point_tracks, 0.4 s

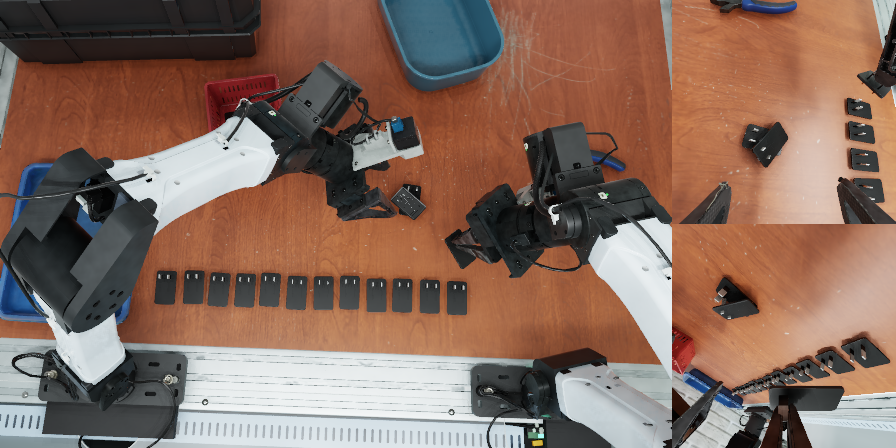R 172 21 770, -50 16 85, 52 84 15, 5. L 69 -51 812, 70 30 65, 7 88 -48, 72. Camera 855, 2 -26 -96
0: (534.0, 225.9, 0.668)
1: (458.6, 232.0, 0.768)
2: (467.6, 247.3, 0.772)
10: (324.5, 157.0, 0.734)
11: (388.5, 216.3, 0.790)
12: (381.1, 161.7, 0.834)

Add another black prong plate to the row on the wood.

0: (549.7, 256.0, 0.671)
1: (486.7, 259.1, 0.782)
2: (490.6, 273.3, 0.781)
10: (356.6, 169.0, 0.715)
11: (408.3, 218.5, 0.800)
12: (379.3, 167.0, 0.838)
